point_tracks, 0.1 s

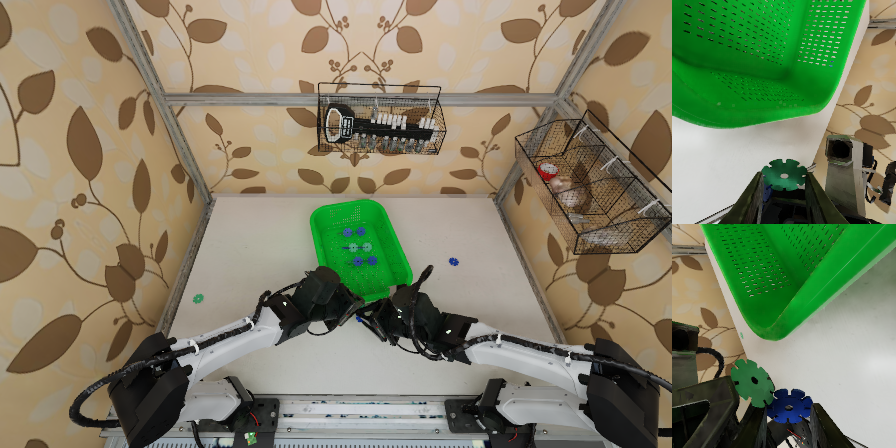R 71 238 780, -70 8 71, 49 78 39, 31. L 55 207 786, 69 13 71, 53 -76 -38, 31. Camera 882, 0 -64 -77
0: (403.7, 324.3, 0.695)
1: (359.0, 310.3, 0.770)
2: (368.1, 323.5, 0.790)
10: (324.0, 307.6, 0.701)
11: (362.9, 297.7, 0.777)
12: (351.9, 310.8, 0.796)

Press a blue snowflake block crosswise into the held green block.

0: (403.8, 331.6, 0.693)
1: (359.7, 320.9, 0.770)
2: (367.5, 330.7, 0.785)
10: (324.2, 307.4, 0.698)
11: (362.5, 299.0, 0.775)
12: (353.9, 309.1, 0.790)
